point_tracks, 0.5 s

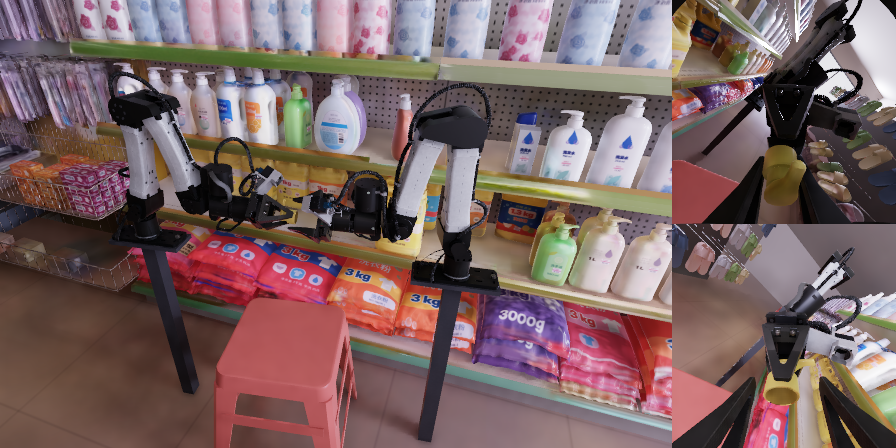R -96 -22 961, -98 -11 18, 15 -96 24, 66. L -110 -19 967, 98 16 -14, -9 -27 -96, 33. Camera 774, 0 -86 -51
0: (345.5, 219.9, 0.939)
1: (292.4, 232.0, 0.950)
2: (298.6, 197.3, 0.971)
10: (241.8, 208.5, 0.983)
11: (287.3, 212.9, 0.941)
12: (291.8, 219.3, 0.992)

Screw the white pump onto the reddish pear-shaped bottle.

0: (361.2, 218.0, 0.939)
1: (307.9, 229.9, 0.953)
2: (314.9, 194.5, 0.975)
10: (232.2, 203.5, 0.985)
11: (277.8, 209.1, 0.949)
12: (281.6, 214.6, 0.990)
